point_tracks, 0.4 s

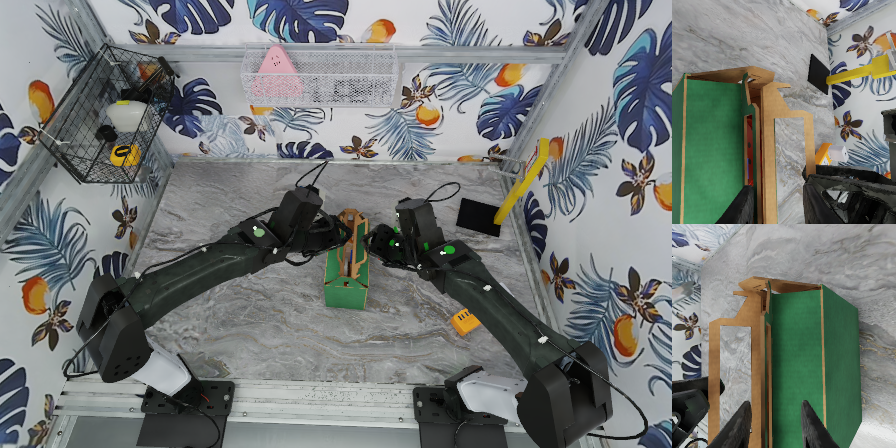R 78 44 814, -52 -5 85, 76 42 49, 35. L 14 26 806, 64 -1 77, 73 -32 -61, 35. Camera 903, -1 -56 -83
0: (405.7, 249.3, 0.712)
1: (361.1, 238.5, 0.800)
2: (378.2, 248.0, 0.827)
10: (305.0, 237.5, 0.714)
11: (351.2, 231.6, 0.790)
12: (333.4, 238.9, 0.823)

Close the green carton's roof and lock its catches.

0: (415.5, 248.9, 0.682)
1: (367.6, 236.7, 0.770)
2: (385.2, 246.8, 0.798)
10: (295.7, 241.3, 0.696)
11: (343.5, 236.6, 0.773)
12: (325.0, 243.8, 0.806)
